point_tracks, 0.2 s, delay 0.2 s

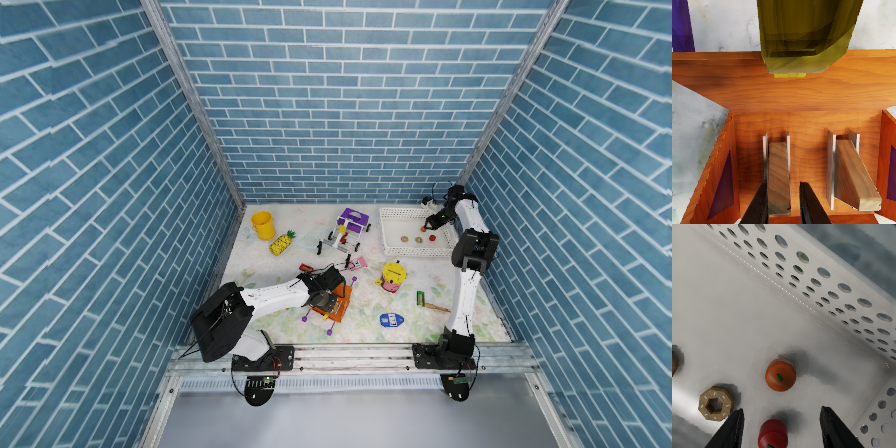R 455 3 1054, -21 36 91, 84 -41 36, 55. L -41 296 837, 14 43 89, 89 33 -30, 22. Camera 864, 1 -65 -76
0: (446.9, 214.7, 0.945)
1: (424.7, 227.7, 1.041)
2: (435.3, 221.4, 1.067)
10: (318.9, 296.8, 0.731)
11: (330.3, 303.4, 0.831)
12: (320.6, 298.6, 0.844)

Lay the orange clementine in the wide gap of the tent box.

0: (442.5, 217.3, 0.970)
1: (421.2, 229.9, 1.065)
2: (431.7, 223.5, 1.093)
10: (318.1, 289.7, 0.689)
11: (329.5, 296.9, 0.792)
12: (319.7, 292.1, 0.803)
